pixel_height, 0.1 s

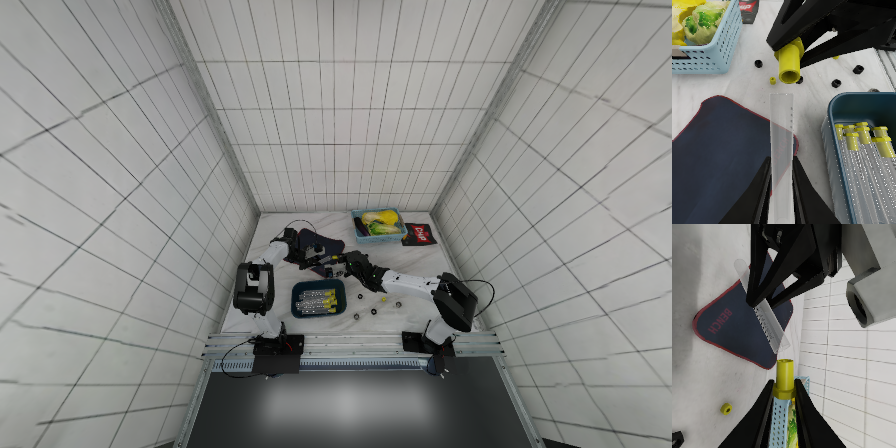R 11 768 448, -53 47 71, -10 -86 50, 21. L -85 810 447, 76 65 6, 9 -1 -100, 18. Camera 923, 0 76 64, 100 0 0

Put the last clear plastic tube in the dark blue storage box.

R338255167504500503484 L319262113500500500487
